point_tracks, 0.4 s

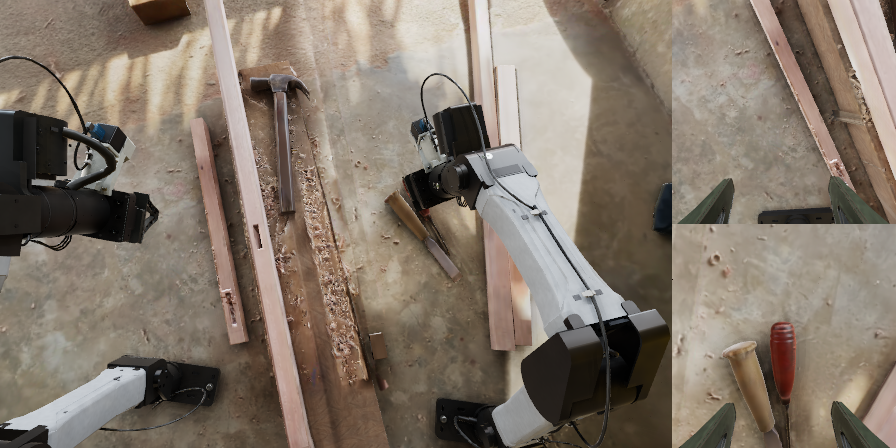R 179 -76 708, -8 -3 100, 92 -39 6, 69. L -312 -20 554, 5 -4 100, 98 18 -4, 69. Camera 771, -1 -26 -96
0: (452.3, 179.5, 0.589)
1: (407.1, 193.9, 0.705)
2: (448.5, 176.5, 0.711)
10: (69.0, 211.6, 0.434)
11: (158.9, 216.3, 0.552)
12: (102.9, 205.7, 0.556)

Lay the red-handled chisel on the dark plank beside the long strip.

0: (452.6, 178.0, 0.597)
1: (406.4, 194.0, 0.712)
2: (447.2, 176.2, 0.720)
10: (63.8, 211.4, 0.427)
11: (158.0, 215.7, 0.543)
12: (101.4, 204.0, 0.549)
